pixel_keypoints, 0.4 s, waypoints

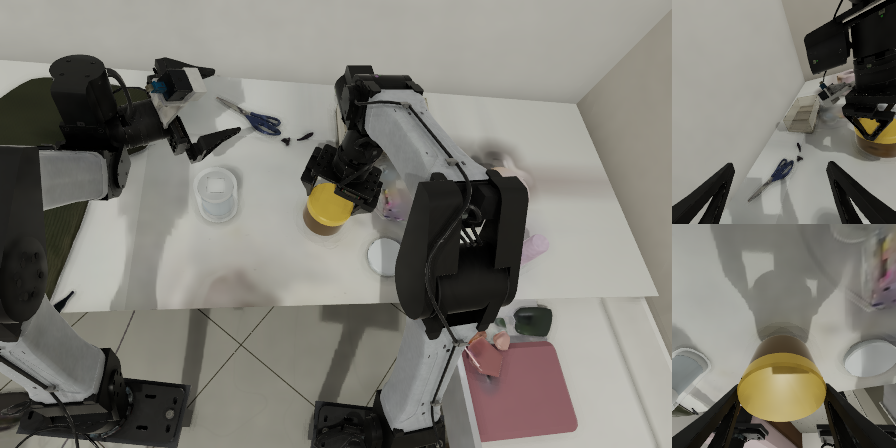R -5 -43 715, -29 47 83, 90 42 8, 81. L -178 -186 626, 81 -38 45, 40 92 6, 94. Camera 699, 18 -44 -88

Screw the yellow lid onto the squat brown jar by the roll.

R561374420499409415528442432 L341371502433408488412296498
